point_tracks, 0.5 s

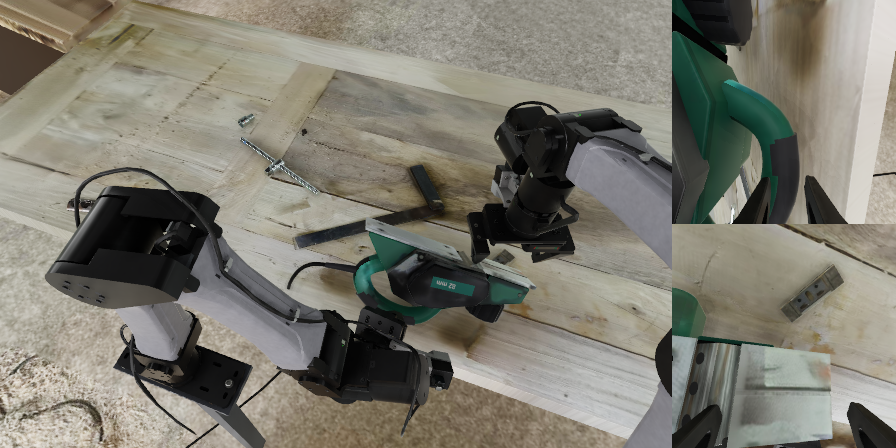R 265 48 670, 1 58 81, 100 -1 -1, 92. L 94 163 699, 46 -17 87, -20 93 29, 27. Camera 705, 0 -58 -81
0: (533.9, 207.7, 0.573)
1: (470.1, 255.0, 0.671)
2: (542.1, 254.7, 0.670)
10: (364.0, 357.0, 0.594)
11: (390.6, 336.9, 0.705)
12: (397.6, 311.9, 0.692)

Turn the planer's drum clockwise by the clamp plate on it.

0: (535.5, 202.1, 0.571)
1: (469.9, 245.8, 0.673)
2: (541.9, 246.1, 0.672)
10: (361.7, 355.4, 0.598)
11: (387.6, 336.1, 0.710)
12: (394.8, 311.4, 0.697)
